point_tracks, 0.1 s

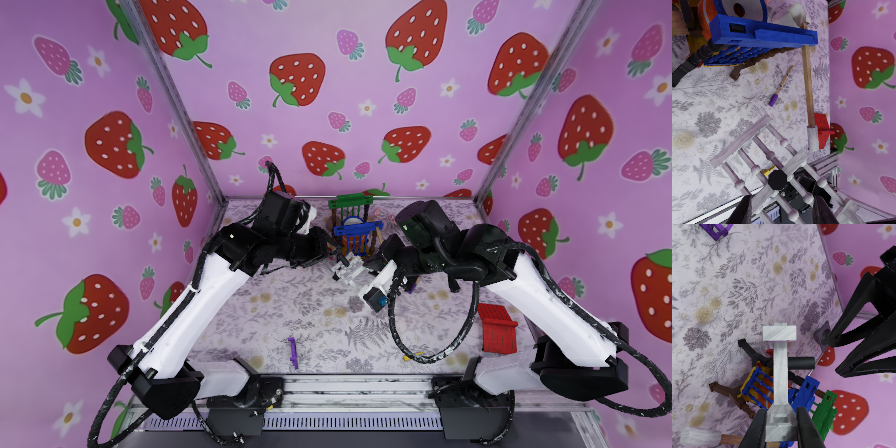R 78 95 598, -61 24 76, -59 -78 -22, 18. L -12 65 649, 67 16 73, 72 -40 -57, 36. Camera 882, -1 -64 -77
0: (416.9, 259.5, 0.508)
1: (376.2, 273.7, 0.603)
2: (366.6, 260.9, 0.594)
10: (291.3, 246.2, 0.562)
11: (339.5, 247.2, 0.633)
12: (322.8, 255.2, 0.665)

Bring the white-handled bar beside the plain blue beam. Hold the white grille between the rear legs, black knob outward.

0: (416.8, 259.6, 0.507)
1: (374.0, 270.7, 0.601)
2: (368.9, 264.0, 0.596)
10: (275.2, 247.4, 0.533)
11: (327.7, 250.7, 0.603)
12: (310.6, 258.7, 0.635)
